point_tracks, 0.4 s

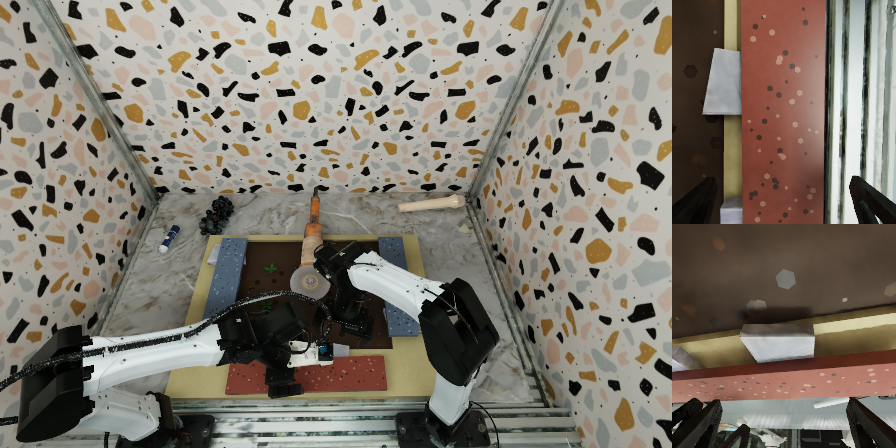R 9 271 801, -15 85 51, 97 23 -11, 89. L -80 325 764, 40 58 71, 3 76 -64, 94. Camera 897, 1 -64 -77
0: (348.4, 301.5, 0.740)
1: (317.8, 332.7, 0.807)
2: (362.4, 345.0, 0.795)
10: (272.1, 351.5, 0.679)
11: (299.6, 395.8, 0.727)
12: (301.6, 343.2, 0.800)

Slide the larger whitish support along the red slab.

0: (349.1, 301.5, 0.751)
1: (322.3, 331.6, 0.824)
2: (366.8, 343.1, 0.806)
10: (272.1, 351.5, 0.679)
11: (299.6, 395.9, 0.727)
12: (301.6, 343.1, 0.800)
